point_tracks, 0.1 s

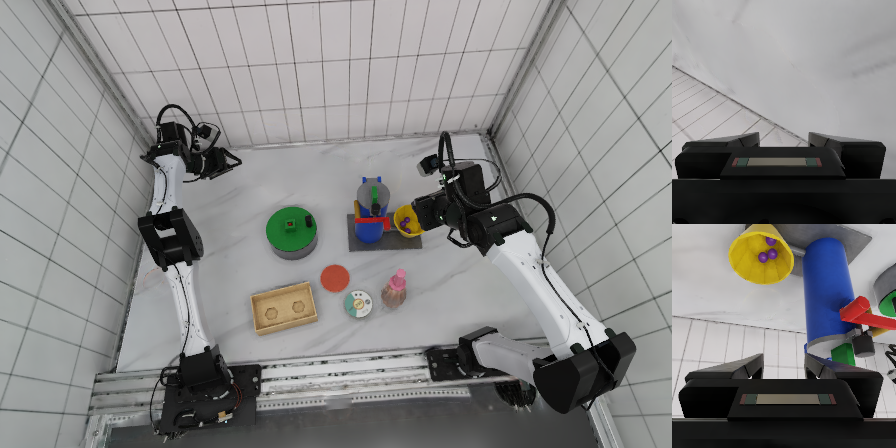R 200 -48 820, -25 -21 94, -93 33 -18, 40. L -312 -180 1083, 63 -9 77, -74 24 63, 47. Camera 933, -2 -50 -86
0: (451.9, 212.4, 0.707)
1: (434.0, 199.2, 0.825)
2: (411.1, 207.4, 0.815)
10: (196.7, 163.1, 0.991)
11: (227.4, 168.5, 1.105)
12: (239.7, 160.8, 1.062)

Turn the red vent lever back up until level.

done
